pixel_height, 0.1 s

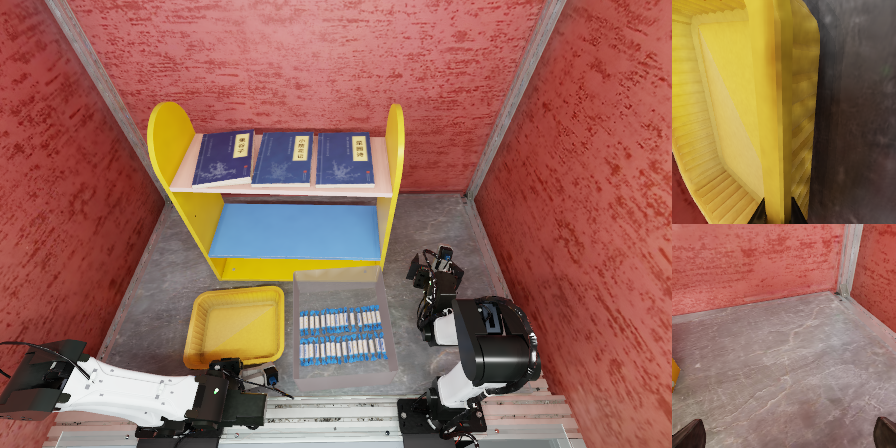R 275 772 494, 20 23 95, 98 5 -21, 93. L -257 827 230, -9 71 70, 6 70 -71, 11. Camera 887, -1 77 63, 100 1 0

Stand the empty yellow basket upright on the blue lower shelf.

R433261115500500500500 L234363075500500499491
